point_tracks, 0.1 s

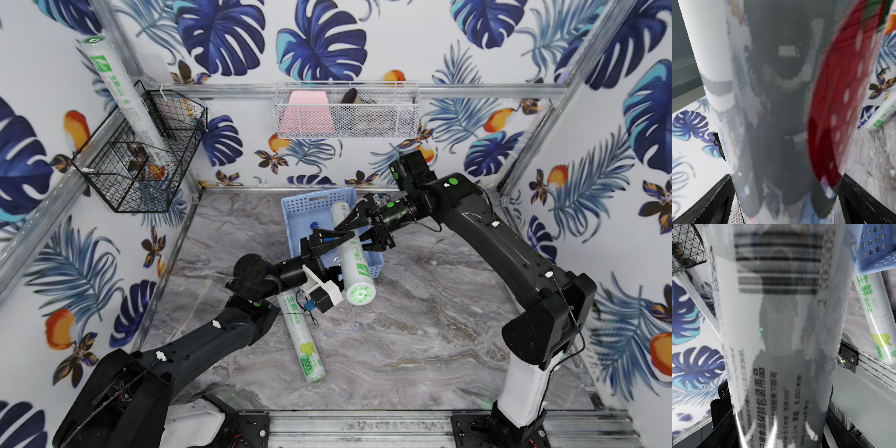R 22 28 627, -89 41 19, 45 75 48, 49. L 32 55 575, 94 -33 -3, 30 81 50, 76. Camera 808, 0 -63 -78
0: (399.7, 213.3, 0.604)
1: (339.1, 225.2, 0.610)
2: (353.4, 249.0, 0.644)
10: (294.2, 272.8, 0.579)
11: (359.3, 270.7, 0.599)
12: (345.6, 232.5, 0.551)

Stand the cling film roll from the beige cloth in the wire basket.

0: (399.7, 213.2, 0.604)
1: (343.6, 232.7, 0.621)
2: (349.2, 241.9, 0.633)
10: (294.3, 272.9, 0.579)
11: (356.6, 263.1, 0.589)
12: (348.8, 241.5, 0.562)
